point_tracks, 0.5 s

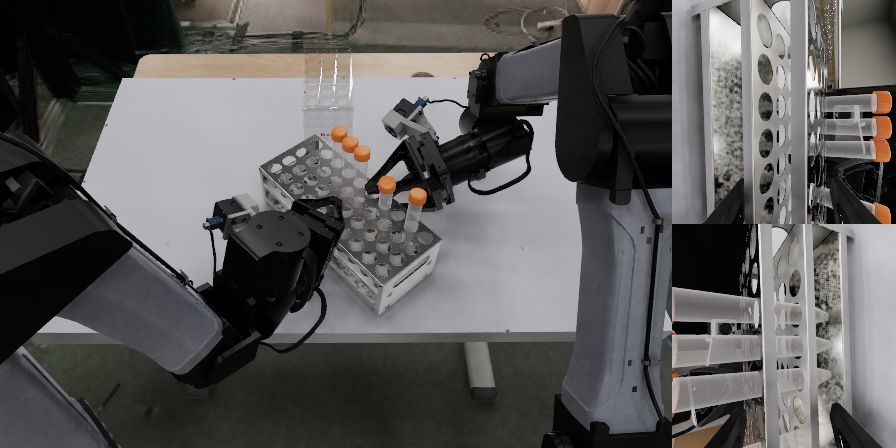R 59 -38 652, -90 40 16, 30 33 89, 60. L -12 -2 624, 38 -48 79, 31 -74 -60, 60. Camera 570, 0 -58 -82
0: (465.2, 157.6, 0.633)
1: (373.5, 183.0, 0.616)
2: (386.7, 206.3, 0.688)
10: (282.7, 275.5, 0.529)
11: (335.9, 198.4, 0.600)
12: (317.6, 245.0, 0.648)

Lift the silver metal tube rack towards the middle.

0: (461.5, 157.5, 0.631)
1: (369.6, 182.8, 0.612)
2: (382.9, 206.9, 0.684)
10: (282.1, 276.2, 0.529)
11: (334.6, 197.8, 0.599)
12: (316.4, 244.6, 0.648)
